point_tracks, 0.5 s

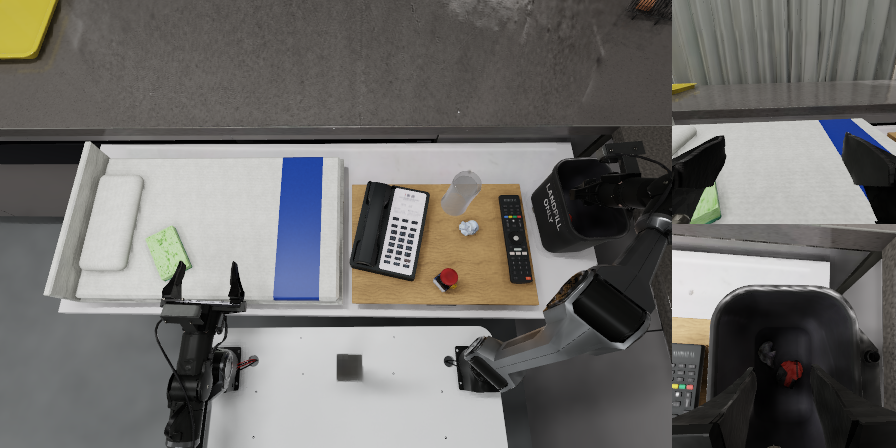R 552 -73 817, 3 -12 99, 99 -10 -4, 46. L -260 88 768, 3 -95 30, 100 2 -1, 99. Camera 933, -4 -33 -94
0: (632.1, 192.2, 0.698)
1: (574.9, 192.0, 0.818)
2: (606.0, 189.0, 0.816)
10: (200.3, 328.0, 0.731)
11: (237.3, 267.8, 0.767)
12: (179.3, 266.3, 0.768)

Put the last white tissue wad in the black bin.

0: (606.9, 199.3, 0.649)
1: (549.9, 194.0, 0.771)
2: (590.5, 193.7, 0.764)
